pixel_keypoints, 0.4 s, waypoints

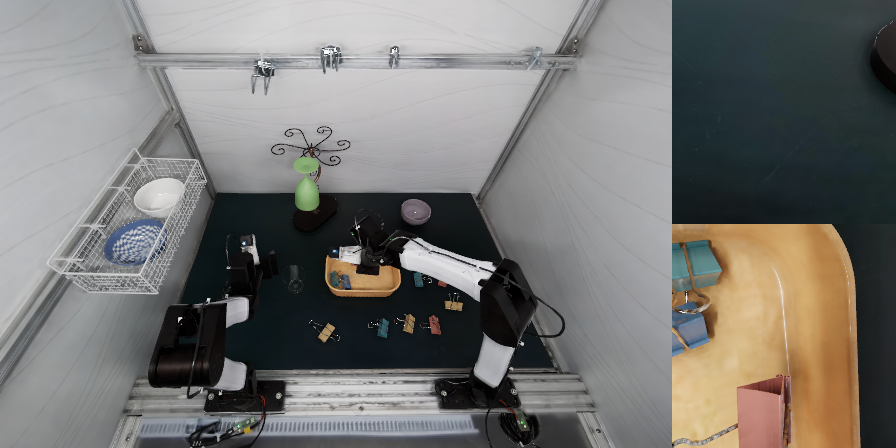R 75 110 885, -23 19 95, 9 -97 22, 1. L -253 105 924, -6 -42 90, 99 -11 1, 88. Camera 880, 1 -64 -77

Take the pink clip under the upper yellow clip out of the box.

R589596412578592431580586427 L416580500441545500405551500
